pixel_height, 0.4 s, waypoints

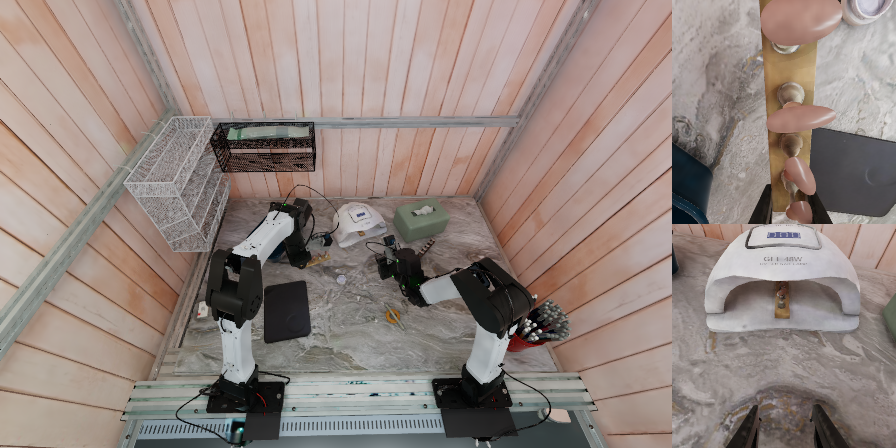R 161 818 535, -34 45 82, 92 -1 39, 35. L -117 771 473, 7 100 -1, 38 -4 -92, 21. Camera 871, 0 77 64, 100 0 0

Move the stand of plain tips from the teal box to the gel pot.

R381256053500500500501 L322284071504534498479
